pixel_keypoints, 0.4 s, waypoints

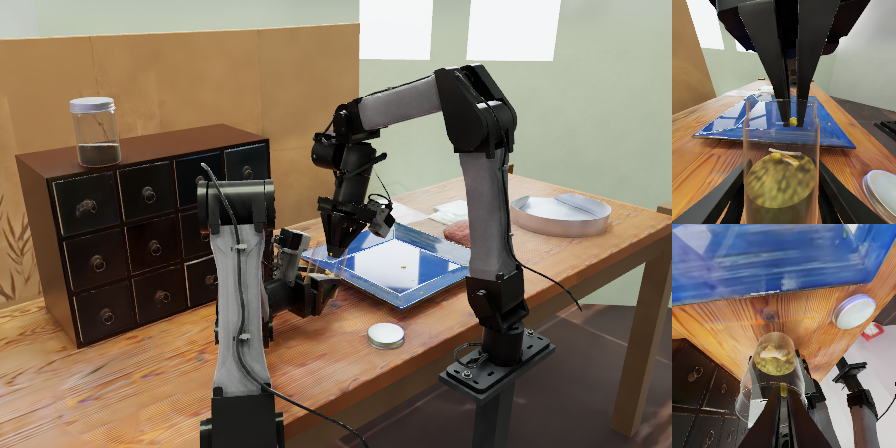R -1 48 1072, -24 97 4, 60 19 -78, 8. L -26 98 1080, 71 -24 66, 71 25 -66, 63. Camera 559, 0 -93 -37

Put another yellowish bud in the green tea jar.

R512449505489539511500546506 L435612500494585513478575488
